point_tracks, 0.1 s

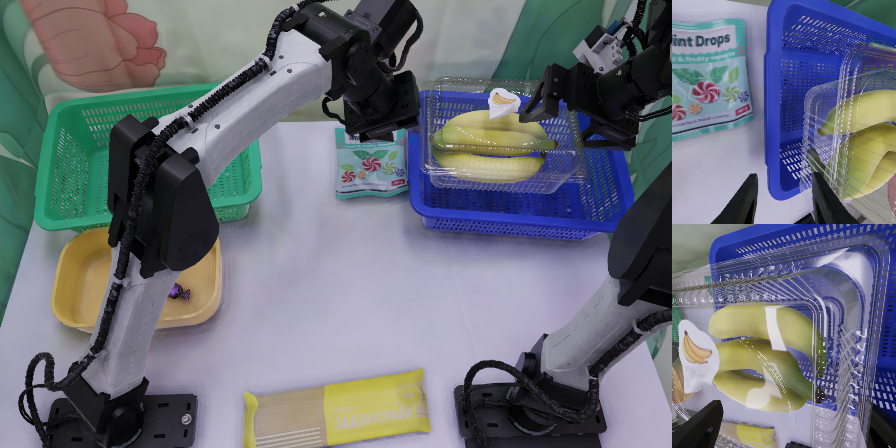R 301 -133 713, -37 24 90, 91 30 29, 94. L 98 -137 760, 48 27 83, 87 -21 -44, 39. Camera 768, 0 -50 -87
0: (631.6, 85.9, 0.606)
1: (521.6, 112.6, 0.697)
2: (586.6, 142.2, 0.730)
10: (367.6, 90.8, 0.660)
11: (421.9, 124.6, 0.747)
12: (384.2, 136.3, 0.773)

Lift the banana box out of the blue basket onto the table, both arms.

0: (613.5, 92.6, 0.596)
1: (501.8, 120.8, 0.680)
2: (565.7, 150.8, 0.719)
10: (359.6, 87.4, 0.618)
11: (428.1, 118.6, 0.693)
12: (389.4, 131.1, 0.727)
